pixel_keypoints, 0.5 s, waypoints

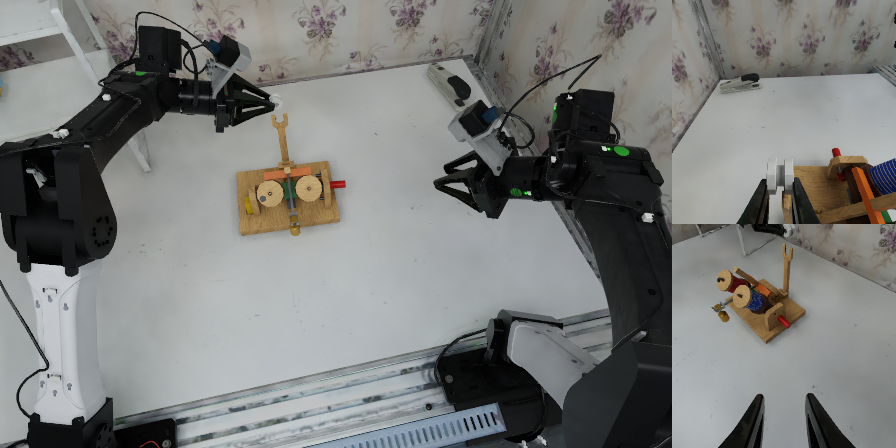R 167 -71 644, -71 -10 70, 55 -70 46, 31. L -124 -216 765, 94 -2 33, 19 84 -50, 17. Camera 712, 0 -54 -84

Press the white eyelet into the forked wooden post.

R692432500604445502617414498 L365319517434334518433323508
